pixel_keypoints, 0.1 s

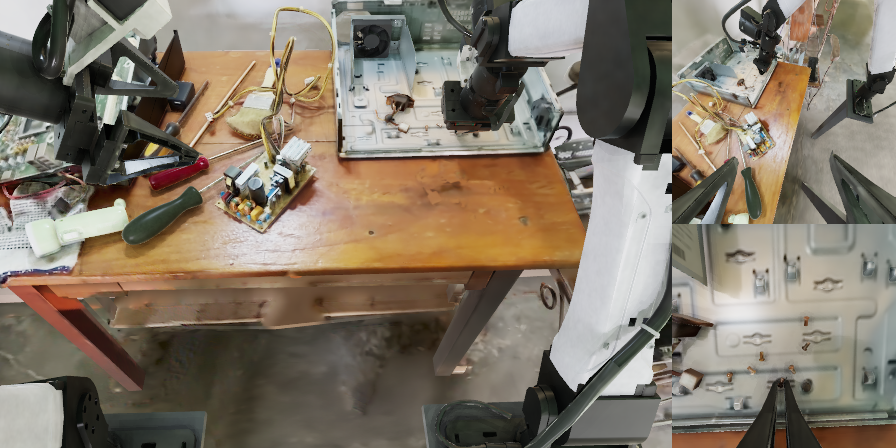R 204 -157 768, -2 23 97, 100 0 2, 5. L -148 -95 428, 76 13 64, 34 76 -55, 91. Camera 548, 2 -58 -81

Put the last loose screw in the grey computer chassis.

R647295496610348497634348498 L181280500348410497330288503
